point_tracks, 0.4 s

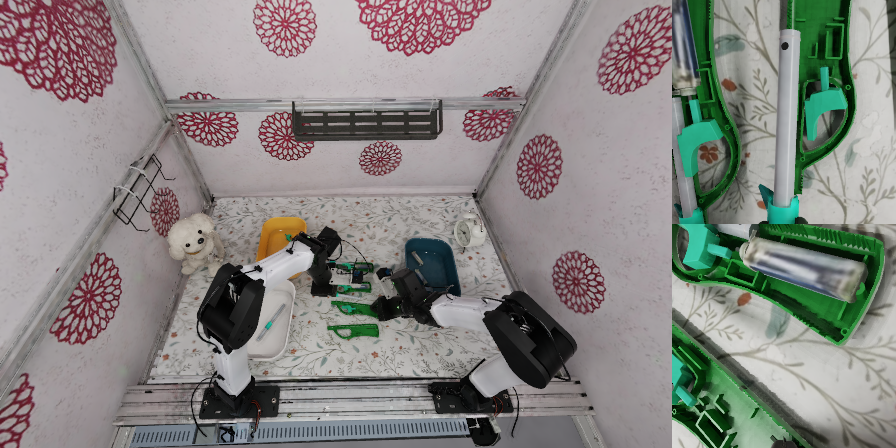R 119 265 903, -59 27 76, 79 0 61, 0. L -10 212 884, 29 65 71, -11 76 -65, 11. Camera 880, 0 -64 -77
0: (402.5, 305.7, 0.812)
1: (371.3, 308.3, 0.897)
2: (375.8, 307.2, 0.909)
10: (320.0, 272.0, 0.799)
11: (332.1, 296.9, 0.874)
12: (333.3, 287.9, 0.894)

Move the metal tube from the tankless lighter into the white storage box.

0: (402.5, 305.8, 0.813)
1: (371.5, 308.4, 0.899)
2: (376.0, 307.3, 0.911)
10: (315.5, 271.8, 0.789)
11: (328.7, 294.8, 0.869)
12: (329.2, 288.9, 0.882)
